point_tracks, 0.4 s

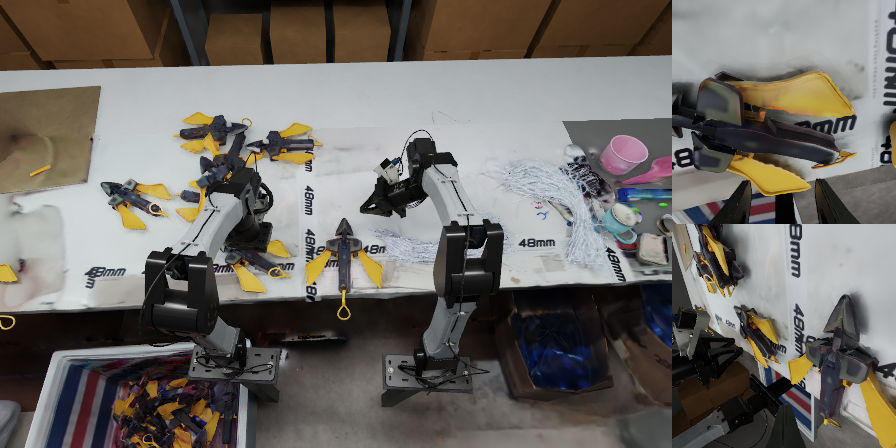R 70 -37 953, -76 30 58, 65 41 64, 0. L -202 60 973, 4 48 88, 98 14 -11, 45. Camera 969, 1 -49 -87
0: (406.0, 192.1, 0.884)
1: (361.7, 207.2, 0.947)
2: (366.5, 210.7, 0.959)
10: (244.6, 225.3, 0.868)
11: (268.6, 249.7, 0.969)
12: (243.8, 246.0, 0.977)

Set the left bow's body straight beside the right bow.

0: (406.1, 192.1, 0.884)
1: (361.7, 207.2, 0.946)
2: (366.5, 210.7, 0.959)
10: (245.6, 226.7, 0.881)
11: (264.9, 241.6, 0.996)
12: (245.9, 258.0, 0.973)
